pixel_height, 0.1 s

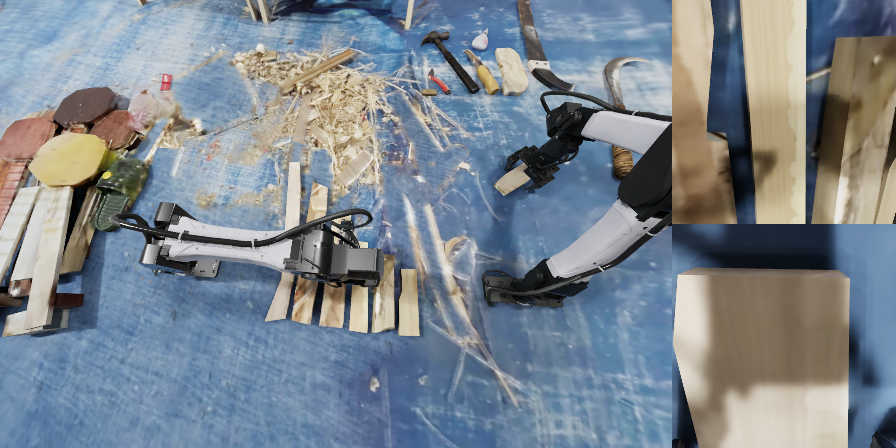R 567 702 398, 1 100 -1, 51 -1 -86, 83. L 18 610 79, 29 96 1, 96 -29 -7, 90. Camera 716, -4 94 33, 100 4 0

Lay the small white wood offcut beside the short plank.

R518177014500499500496 L342263139497502500502
